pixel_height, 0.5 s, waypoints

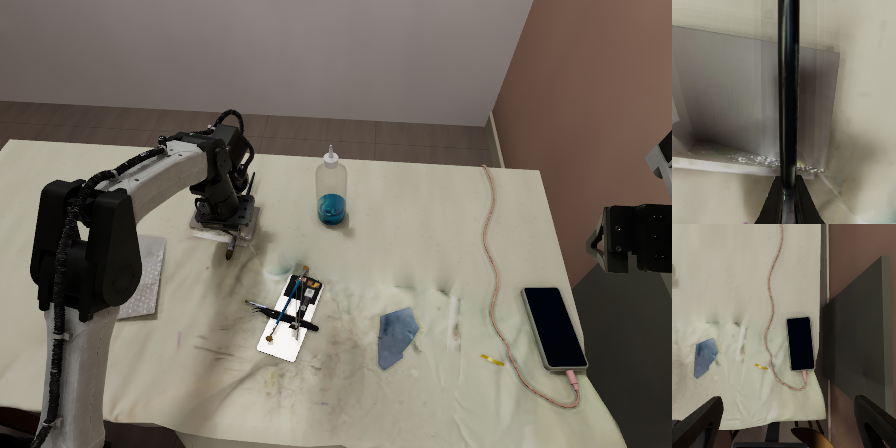R 349 393 261, 4 88 48, 100 -1 -8, 94. L -210 687 499, 2 100 10, 99 -1 -11, 9. Camera 716, 0 80 60, 100 0 0

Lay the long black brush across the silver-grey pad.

L234231029498502500491
